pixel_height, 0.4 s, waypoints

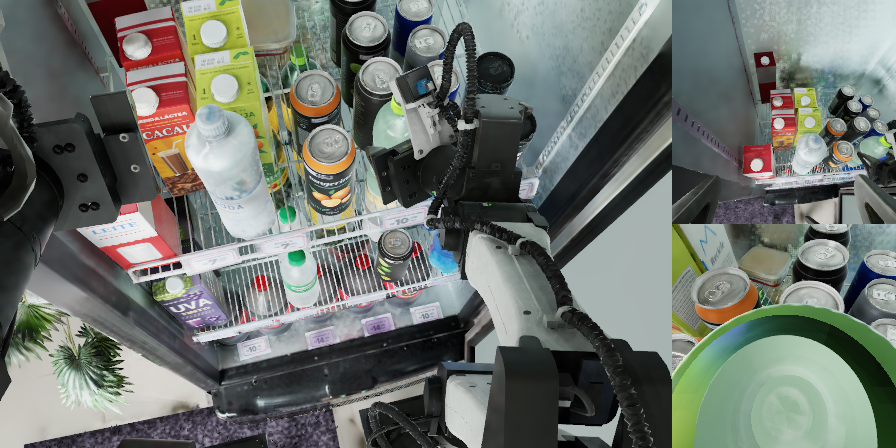R 79 678 373, -39 59 71, 88 2 47, 78. L -187 361 216, -9 54 84, 99 -5 14, 94. Camera 1210, 0 93 36, 100 0 0

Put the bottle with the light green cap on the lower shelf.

R400136538502499500501 L052117849500500500500
